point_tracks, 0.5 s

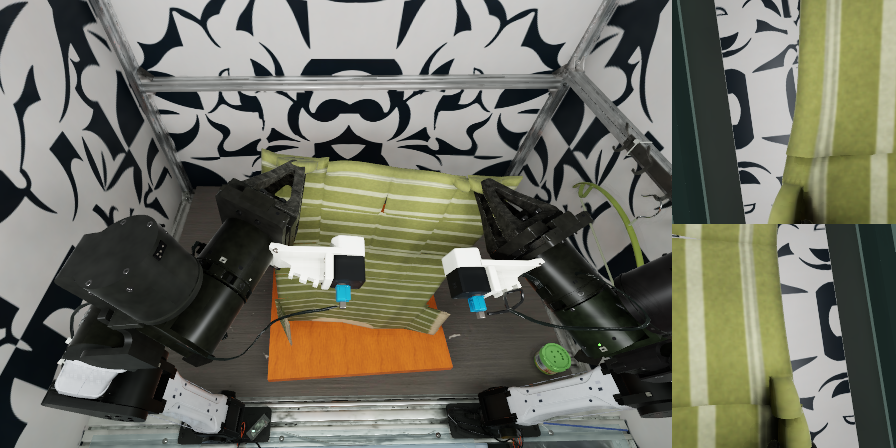R 178 -38 398, -49 -80 35, 15 -47 -87, 11. L -45 -54 368, 42 -76 50, -17 47 86, 11. Camera 897, 1 -62 -78
0: (562.2, 278.8, 0.356)
1: (481.1, 198.6, 0.411)
2: (495.6, 183.6, 0.384)
10: (231.9, 265.2, 0.308)
11: (293.9, 182.7, 0.382)
12: (295.7, 165.3, 0.354)

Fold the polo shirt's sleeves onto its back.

0: (554.1, 262.6, 0.368)
1: (479.0, 184.2, 0.419)
2: (487.7, 174.5, 0.402)
10: (235.0, 248.0, 0.320)
11: (294.8, 168.1, 0.388)
12: (296.0, 156.9, 0.371)
